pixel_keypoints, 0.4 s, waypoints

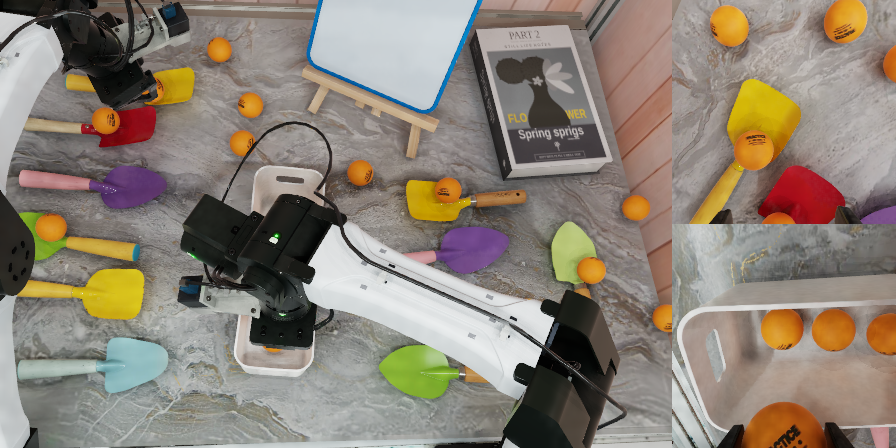R -61 113 735, -8 39 92, 8 -91 40, 39. L -272 -204 855, 19 5 98, 49 86 -14, 54. Camera 856, 9 -39 -92

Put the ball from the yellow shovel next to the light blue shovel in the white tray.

R445601506443677506447611504 L256245568321311556296248558
